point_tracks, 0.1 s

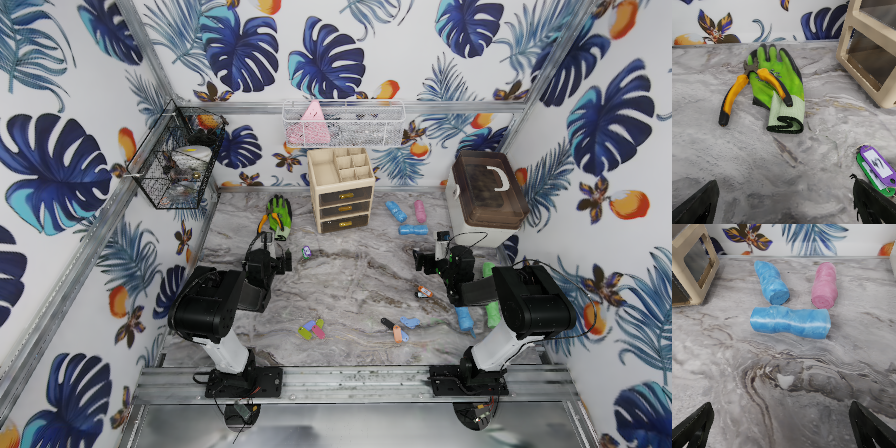R 319 95 972, -20 -41 89, 98 -10 18, 94. L -213 94 965, 1 -45 90, 100 2 0, 94. Camera 892, 0 -62 -79
0: (447.0, 270.5, 0.865)
1: (412.4, 253.2, 0.961)
2: (442.8, 249.4, 0.982)
10: (265.9, 272.3, 0.857)
11: (290.7, 251.8, 0.965)
12: (257.5, 251.0, 0.965)

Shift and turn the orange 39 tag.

0: (445.8, 271.6, 0.859)
1: (417.6, 253.5, 0.962)
2: (437.7, 252.5, 0.975)
10: (268.6, 271.1, 0.857)
11: (286.8, 251.2, 0.966)
12: (265.3, 251.1, 0.966)
